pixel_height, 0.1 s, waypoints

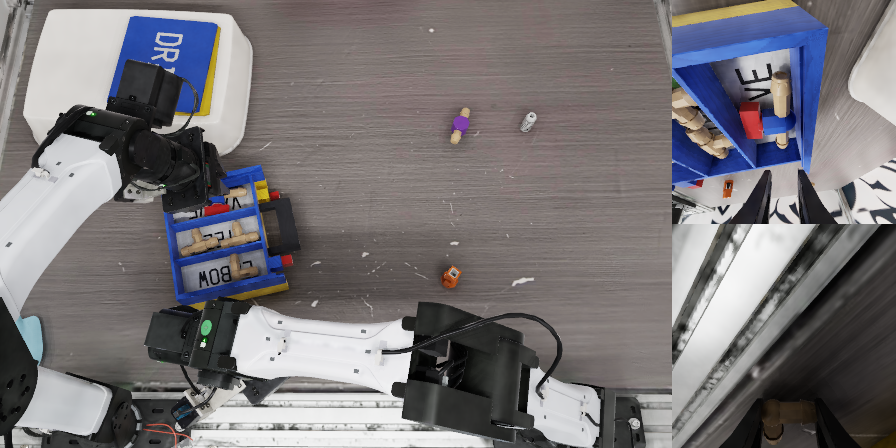R -119 831 86, 1 100 0, -64 0 77, 37. L -174 745 322, 35 92 17, -13 -13 98, 22. Camera 851, -2 94 33, 100 2 0

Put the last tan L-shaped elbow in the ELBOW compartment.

R255343079498555514463 L198170139508534513499
